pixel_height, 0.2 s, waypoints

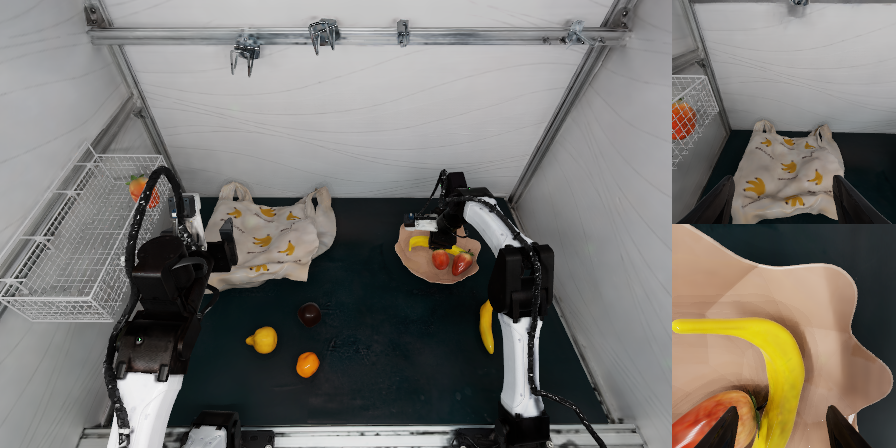R 294 823 656, -14 95 29, 15 -27 95, 62. L -228 494 419, -3 18 98, 100 0 3, 71. Camera 902, 0 76 65, 100 -1 0

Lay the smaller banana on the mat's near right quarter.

R431238054504504497489 L210225407500501501500
